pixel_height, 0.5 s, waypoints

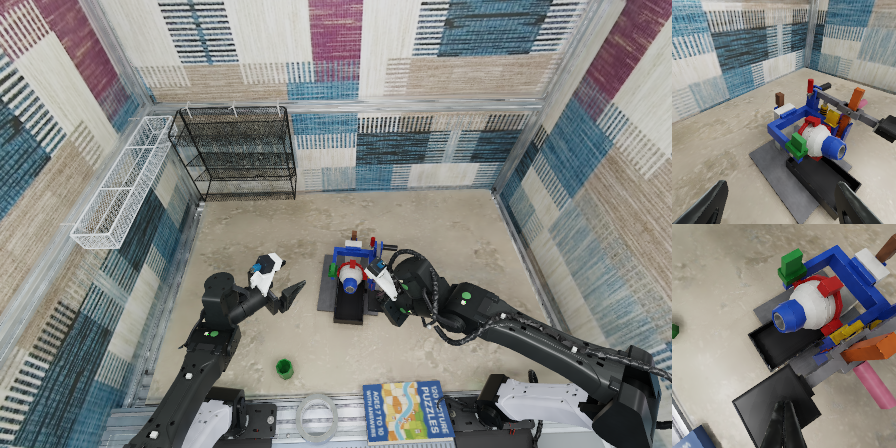R 95 725 340, -50 75 44, 67 1 74, 0. L -122 690 387, 71 21 68, 69 1 -72, 73. Camera 915, -2 79 62, 100 2 0

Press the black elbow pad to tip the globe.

R380304163499499498500 L291274225500500500501
